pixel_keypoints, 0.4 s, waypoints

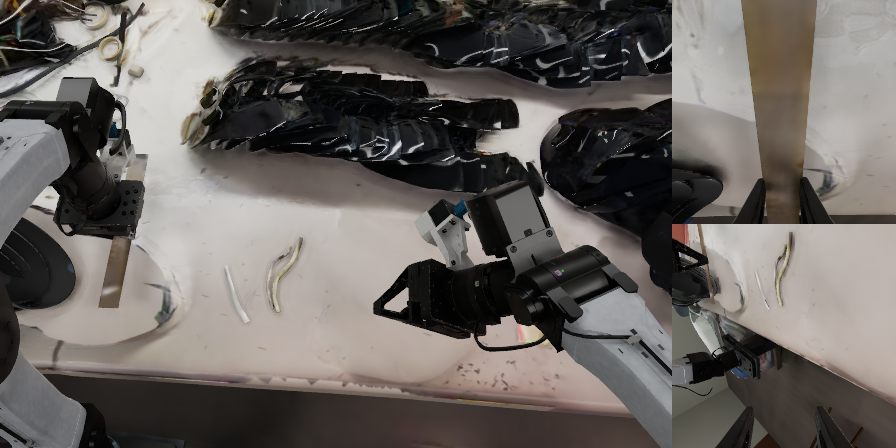R 71 102 726, -70 26 66, 71 31 63, 46. L -299 11 859, 0 45 89, 100 4 -2, 26. Camera 858, 0 -39 -92

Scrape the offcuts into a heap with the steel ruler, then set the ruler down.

R647600499542620502576638498 L320528462386575453363579467
